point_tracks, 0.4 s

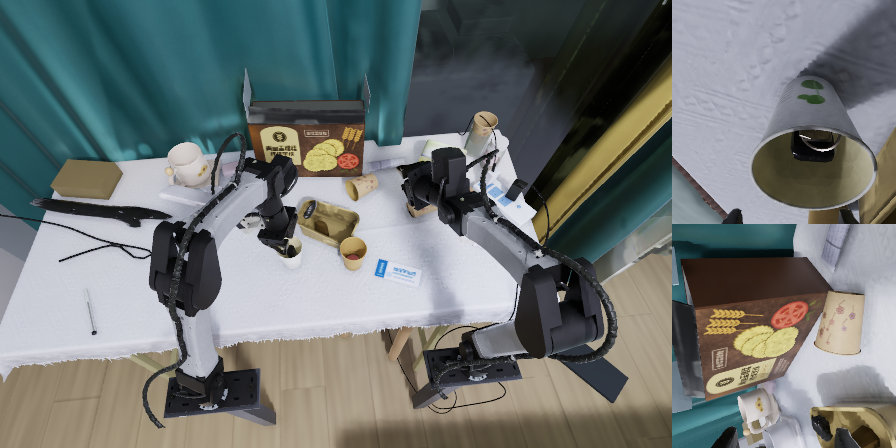R 166 -116 896, -39 -36 85, 30 82 48, 47. L -126 49 915, 14 61 78, 25 -78 57, 47. Camera 914, -2 -53 -84
0: (433.1, 190.8, 0.794)
1: (400.4, 165.0, 0.880)
2: (406.0, 189.1, 0.913)
10: (273.1, 213.1, 0.821)
11: (290.3, 232.7, 0.934)
12: (281.6, 254.3, 0.895)

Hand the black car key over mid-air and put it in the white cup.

0: (433.0, 190.9, 0.794)
1: (400.3, 165.0, 0.880)
2: (405.9, 189.2, 0.913)
10: (269.8, 201.3, 0.784)
11: (290.5, 217.5, 0.902)
12: (280.0, 244.9, 0.862)
